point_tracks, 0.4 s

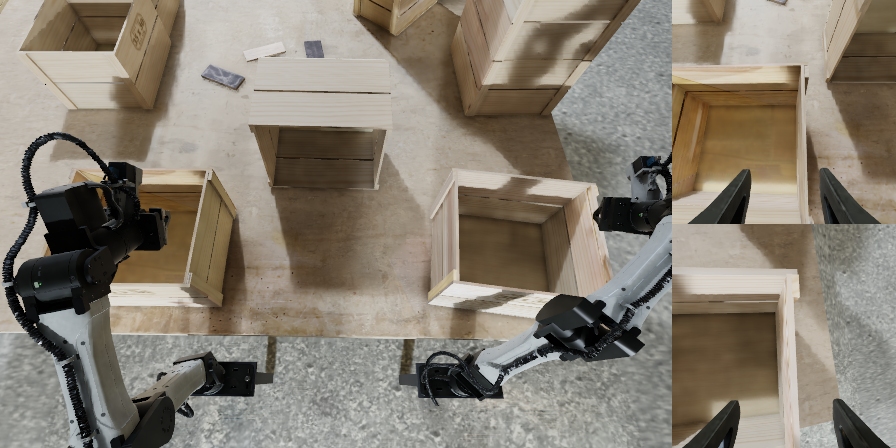R 595 -15 726, 19 -1 98, 98 9 -19, 66. L -348 -15 645, -3 -33 94, 100 1 4, 49. Camera 952, 0 -41 -91
0: (656.7, 216.3, 0.608)
1: (593.0, 215.0, 0.734)
2: (638.6, 218.6, 0.718)
10: (115.6, 240.0, 0.532)
11: (170.7, 216.3, 0.647)
12: (133.5, 215.8, 0.644)

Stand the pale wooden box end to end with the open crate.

0: (657.4, 222.1, 0.630)
1: (589.7, 222.1, 0.753)
2: (631.2, 226.3, 0.746)
10: (114.1, 248.2, 0.536)
11: (171.4, 226.6, 0.652)
12: (135.3, 226.1, 0.652)
